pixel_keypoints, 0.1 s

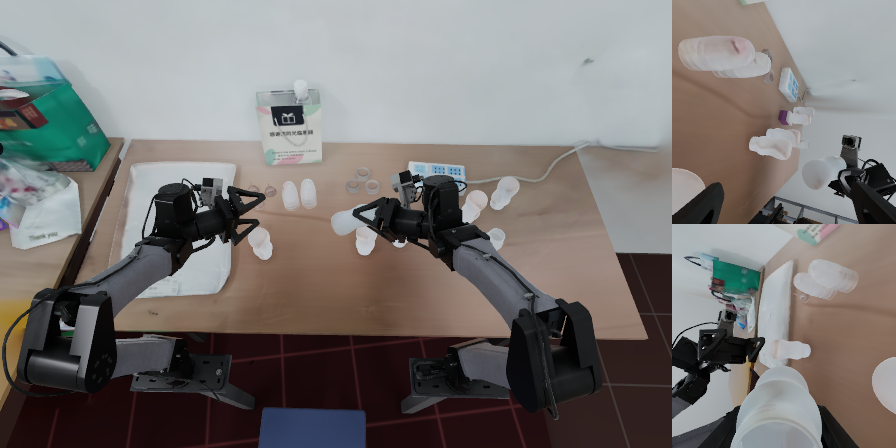R 61 -15 829, -84 -13 53, 46 37 81, 50. L -185 -32 869, 80 -28 53, 31 -58 -76, 92. Camera 914, -1 -51 -86

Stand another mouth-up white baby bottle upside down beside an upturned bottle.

R554490525502450503507473500 L368506475417451420426495448
